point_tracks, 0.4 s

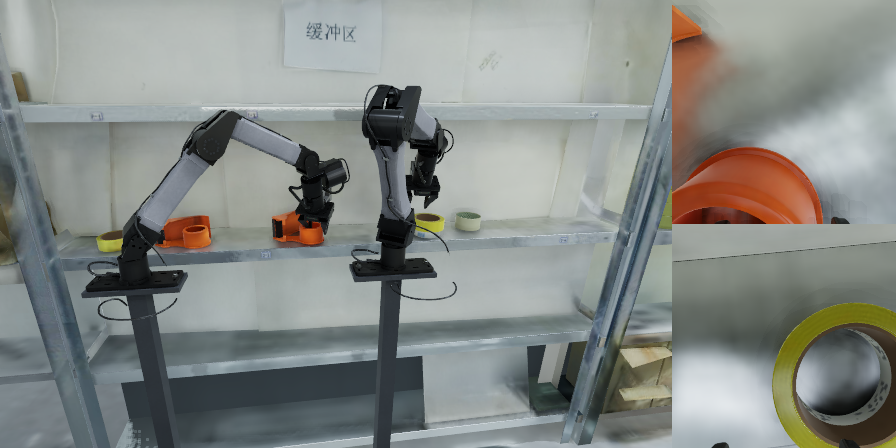R 252 -62 1161, -1 71 70, 100 1 1, 51. L -56 15 1149, 7 73 68, 96 15 -25, 45. Camera 435, 0 -94 -33
0: (423.7, 172.9, 1.077)
1: (405.5, 204.0, 1.161)
2: (428.2, 204.2, 1.162)
10: (313.7, 198.7, 1.068)
11: (328.0, 230.6, 1.141)
12: (308.0, 227.4, 1.158)

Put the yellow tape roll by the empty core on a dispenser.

0: (423.7, 173.0, 1.077)
1: (405.3, 204.0, 1.161)
2: (428.3, 204.2, 1.162)
10: (315.8, 196.2, 1.068)
11: (331.9, 227.2, 1.142)
12: (311.6, 224.8, 1.160)
